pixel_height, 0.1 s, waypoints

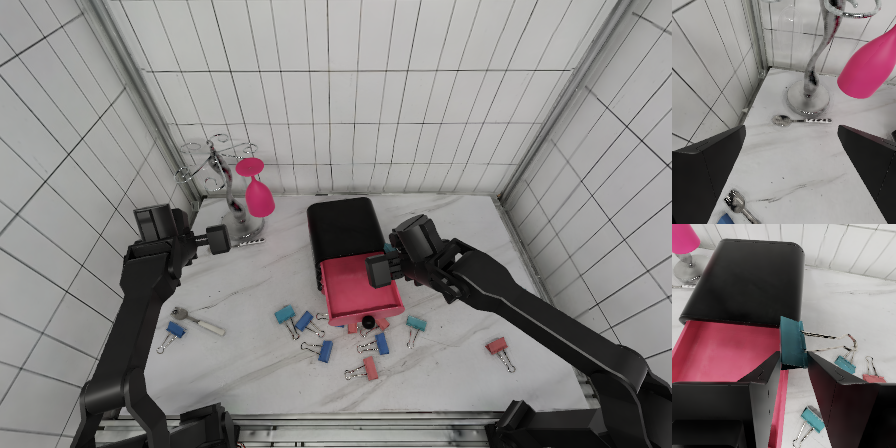R 139 572 372, -20 73 66, 96 2 28, 20. L -344 568 425, -19 62 76, 97 0 25, 86. Camera 802, 0 77 64, 100 0 0

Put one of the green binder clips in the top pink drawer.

R392254244500501499490 L194239234500500500500
